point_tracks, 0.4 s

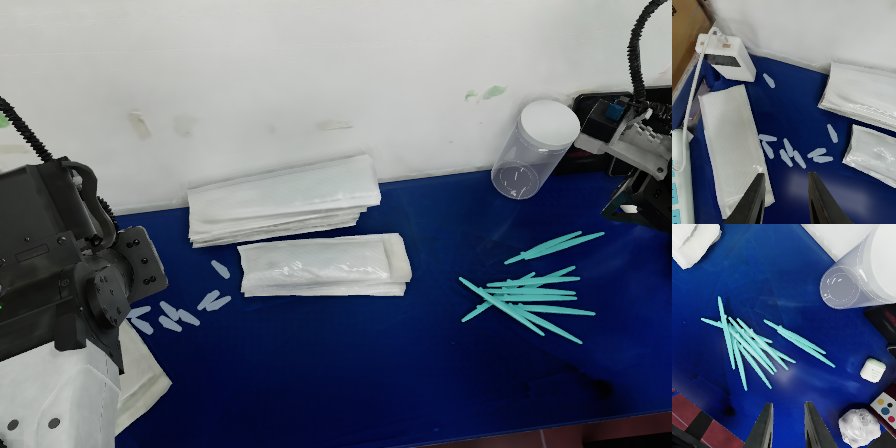R 331 -23 544, -21 24 95, 63 -71 32, 23. L -242 44 511, -29 -6 96, 90 -37 24, 31. Camera 670, 0 -47 -88
0: (719.1, 169.0, 0.431)
1: (609.5, 217.7, 0.538)
2: (625.2, 192.4, 0.551)
10: (93.4, 284.9, 0.397)
11: (139.6, 255.3, 0.517)
12: (93.2, 273.4, 0.505)

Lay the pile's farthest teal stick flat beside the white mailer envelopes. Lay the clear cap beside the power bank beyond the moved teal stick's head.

0: (669.6, 173.7, 0.476)
1: (581.0, 227.8, 0.578)
2: (585.9, 200.0, 0.594)
10: (108.1, 269.5, 0.449)
11: (132.9, 236.3, 0.565)
12: (92.5, 256.2, 0.550)
